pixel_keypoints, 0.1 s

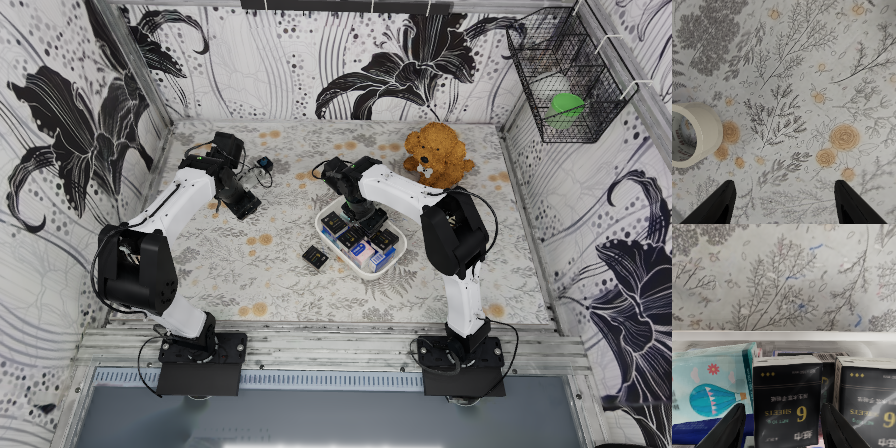R 87 -2 994, 22 36 91, 68 61 -41, 52. L -237 -60 959, 7 17 98, 68 71 -17, 68. Camera 940, 1 -50 -86

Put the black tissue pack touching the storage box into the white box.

R524472510521486510542512508 L392447500421485499397447501
